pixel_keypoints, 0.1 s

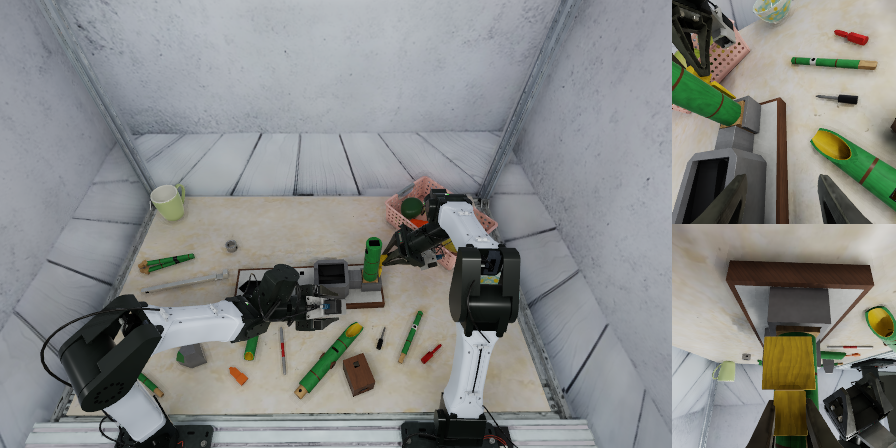R 132 91 909, -70 47 54, 5 78 -62, 19. L -6 201 844, 80 12 59, 3 97 -24, 53. Camera 881, 0 -65 -76

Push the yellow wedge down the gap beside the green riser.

R588522498549549490550558502 L455625500498645501497603499
